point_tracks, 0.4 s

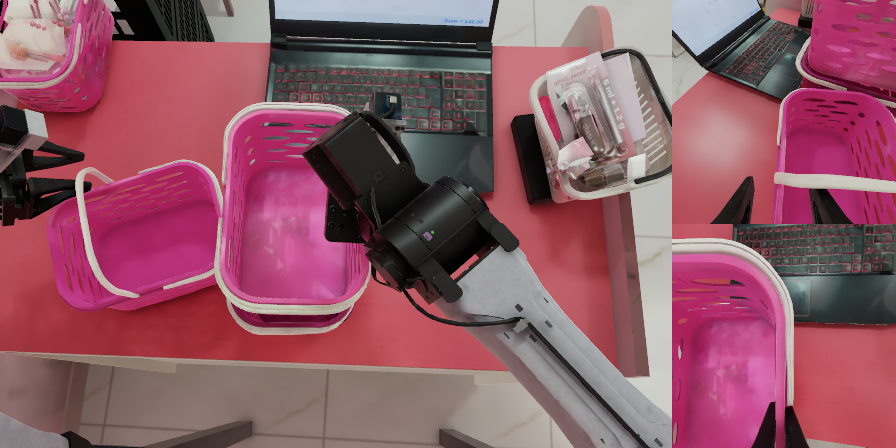R 31 -27 650, -13 -17 98, 99 6 14, 7. L -324 -65 714, 82 -12 57, 35 88 -33, 41. Camera 845, -4 -28 -96
0: (385.9, 216.9, 0.533)
1: (351.9, 199.5, 0.649)
2: (374.8, 201.1, 0.652)
10: (-36.5, 179.0, 0.647)
11: (82.1, 193.2, 0.704)
12: (72.2, 151.7, 0.724)

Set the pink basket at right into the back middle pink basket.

0: (367.1, 235.7, 0.528)
1: (348.9, 206.7, 0.644)
2: (366.5, 207.0, 0.644)
10: (-36.5, 178.9, 0.647)
11: (82.2, 193.5, 0.704)
12: (72.2, 151.3, 0.725)
